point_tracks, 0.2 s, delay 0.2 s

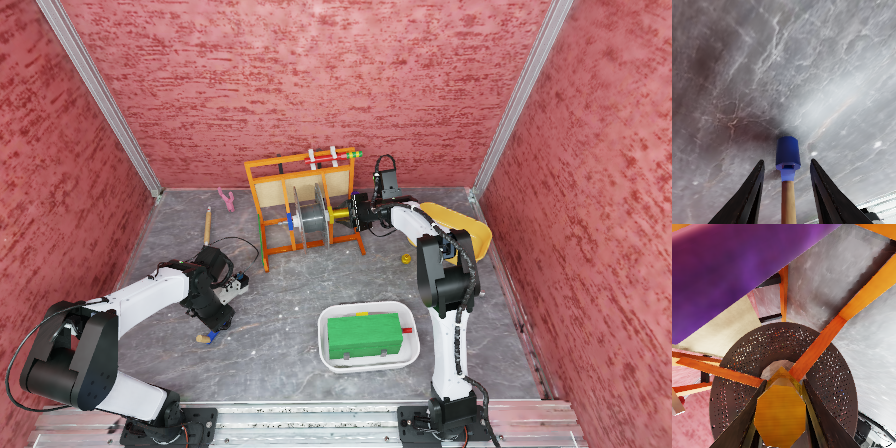R 9 -27 989, -77 8 63, 17 98 8, 34. L -302 252 884, 3 60 80, 79 48 -39, 46. Camera 883, 0 -63 -77
0: (373.6, 210.3, 0.914)
1: (337.5, 205.5, 0.987)
2: (340.5, 223.8, 0.991)
10: (204.5, 301.2, 0.788)
11: (228.7, 327.9, 0.871)
12: (212.2, 313.0, 0.897)

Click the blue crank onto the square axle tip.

0: (373.6, 210.4, 0.914)
1: (337.5, 205.6, 0.987)
2: (340.5, 223.8, 0.991)
10: (206.4, 303.0, 0.798)
11: (230.2, 329.1, 0.882)
12: (213.8, 314.3, 0.908)
